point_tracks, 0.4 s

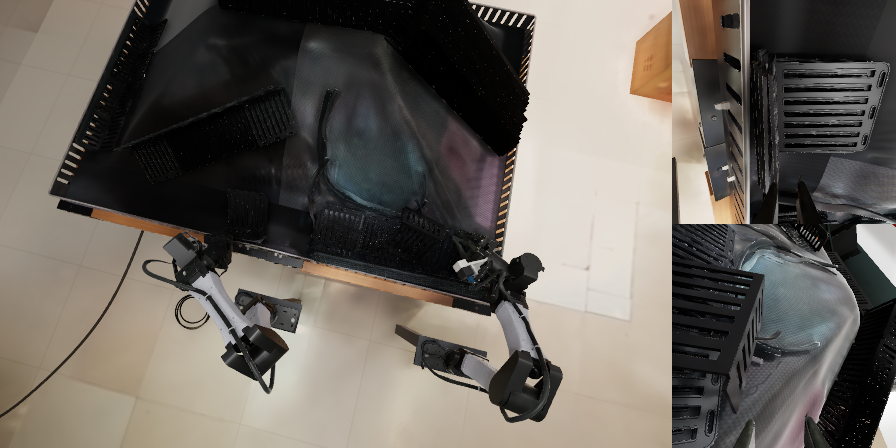R 361 37 951, -70 -65 28, 23 -59 -78, 29. L -327 50 999, 15 -38 91, 8 -92 -39, 11. Camera 1134, 0 -21 -98
0: (493.9, 264.9, 0.917)
1: (455.0, 241.2, 0.970)
2: (463.8, 231.9, 0.932)
10: (210.1, 258.8, 0.890)
11: (229.4, 235.6, 0.993)
12: (229.9, 244.6, 1.005)

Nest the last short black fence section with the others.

0: (483.8, 270.3, 0.944)
1: (447.2, 246.0, 0.997)
2: (457.2, 236.1, 0.962)
10: (210.1, 258.8, 0.890)
11: (229.4, 235.7, 0.993)
12: (229.9, 244.5, 1.005)
